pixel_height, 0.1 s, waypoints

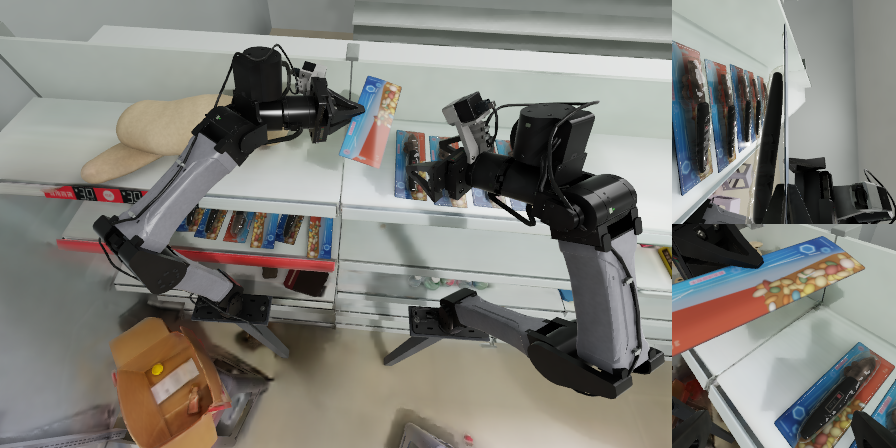R 172 392 371, -60 43 67, 75 1 66, 91. L 44 368 465, 96 14 25, 17 -98 -10, 2. Camera 842, 1 86 51, 100 -1 0

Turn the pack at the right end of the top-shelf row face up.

R429157450500501499501 L363114468502506493498
